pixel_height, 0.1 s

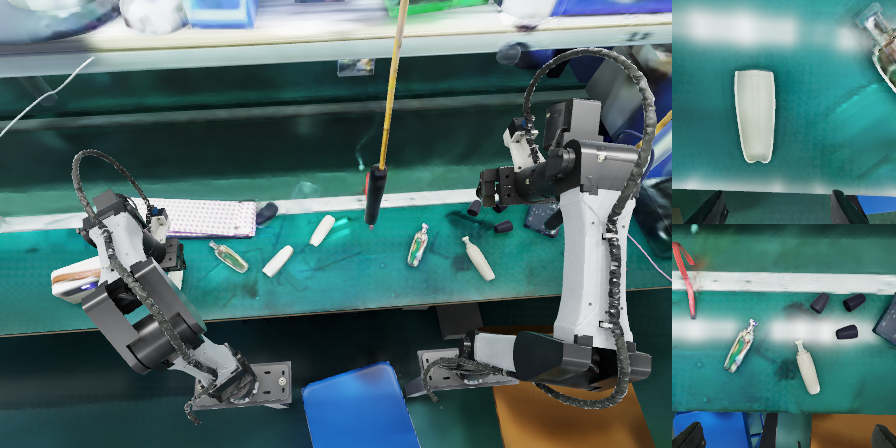R 318 581 385, -3 89 45, 100 -1 8, 93. L -387 791 314, 0 100 6, 99 0 13, 59. Camera 895, 0 88 48, 100 0 0

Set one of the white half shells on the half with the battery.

R505191314 L168273084494500499499
